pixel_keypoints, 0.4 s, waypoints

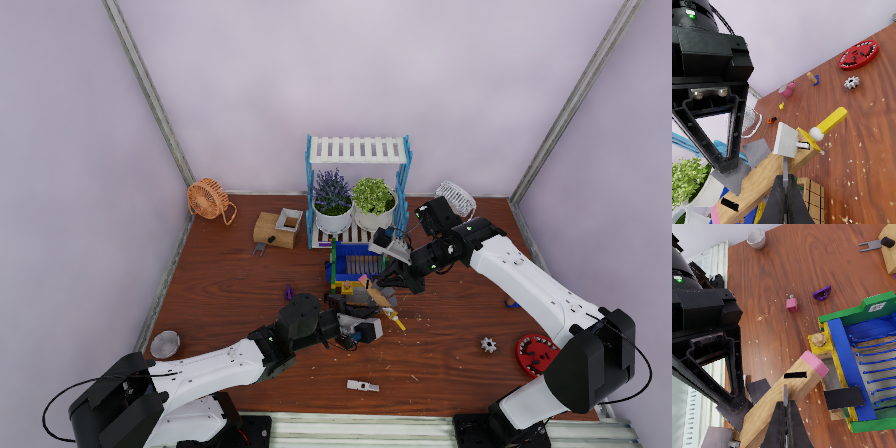R 102 128 744, -74 48 47, 15 -57 81, 2. L 80 187 727, 90 -18 40, 17 98 4, 3. Camera 882, 0 -63 -77

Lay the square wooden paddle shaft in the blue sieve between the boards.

R592553501545590504546583497 L486653499539641500535615499
